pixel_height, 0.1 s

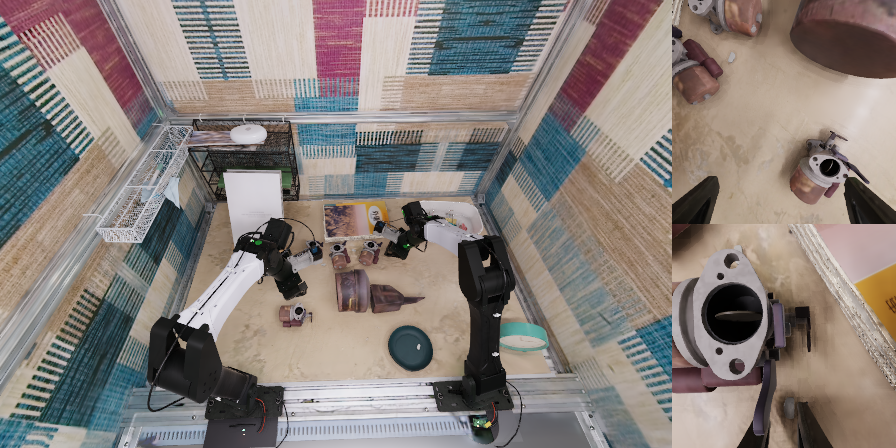R 180 870 572, -44 87 20, 45 2 89, 18. L -125 750 396, 28 94 20, 45 6 -89, 86. Camera 895, -1 78 63, 100 1 0

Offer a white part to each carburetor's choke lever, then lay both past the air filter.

R395243111500505502499 L289299125494542494501
